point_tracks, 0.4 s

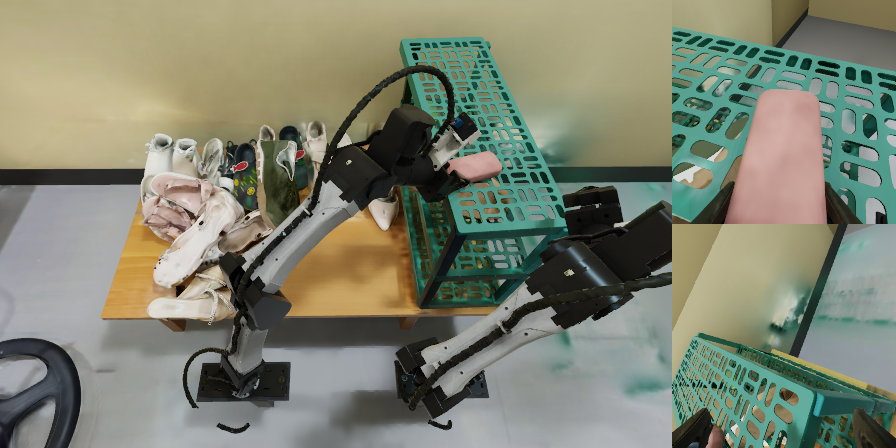R 409 -9 589, 48 -40 78, 37 90 23, 93. L 223 -97 696, 83 -4 56, 38 78 -50, 53. Camera 953, 1 -53 -85
0: (599.7, 253.5, 0.495)
1: (587.1, 185.4, 0.575)
2: (601.7, 250.1, 0.602)
10: (409.5, 169.3, 0.628)
11: (466.3, 186.2, 0.677)
12: (445.1, 158.3, 0.714)

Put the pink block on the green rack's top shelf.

0: (599.7, 253.5, 0.495)
1: (587.0, 185.4, 0.575)
2: (601.7, 250.1, 0.602)
10: (415.7, 170.8, 0.638)
11: (466.6, 179.0, 0.694)
12: (457.1, 166.3, 0.711)
